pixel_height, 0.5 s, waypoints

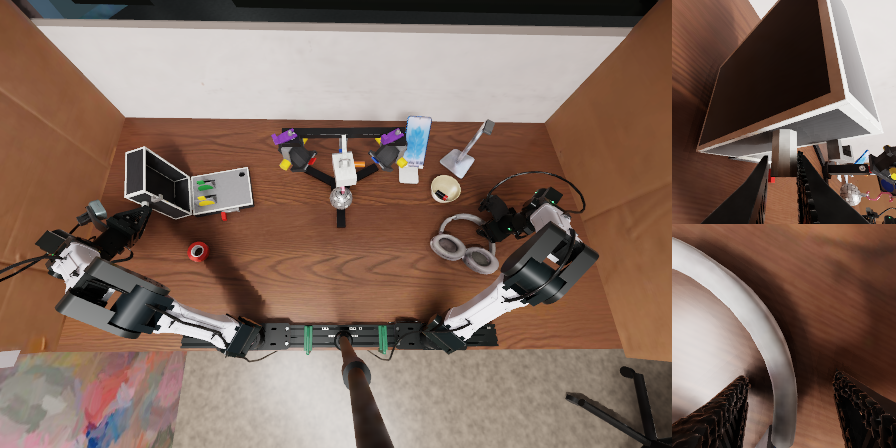R 515 885 309, -14 96 24, 83 -2 55, 53. L -504 746 296, 35 34 87, 52 -84 12, 16. Camera 902, 2 94 33, 100 -2 0

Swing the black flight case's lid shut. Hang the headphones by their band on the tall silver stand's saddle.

R485227015500499501501 L145212155499500501495
